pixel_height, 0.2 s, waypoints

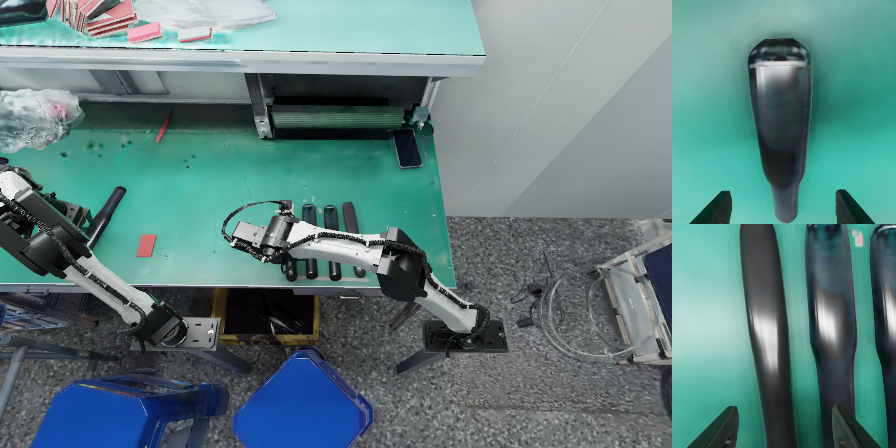R -101 878 384, 3 89 46, 100 -4 1, 55. L -669 885 446, 4 98 17, -96 -1 26, 62. Camera 951, 2 89 45, 100 -2 0

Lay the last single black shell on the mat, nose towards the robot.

R288240099501500505501 L080223066500500500499
